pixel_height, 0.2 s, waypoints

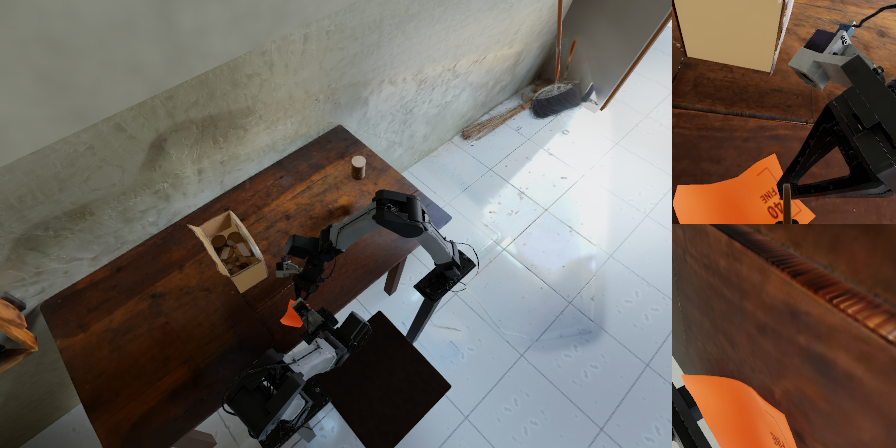R -116 1133 437, -36 68 -64, 40 73 55, 0. L -93 1066 383, -55 42 73, 74 -18 65, 2. Camera 1147, 0 84 54, 100 0 0

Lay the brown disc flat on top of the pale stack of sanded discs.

R296300043497498507500 L304311084501499503498
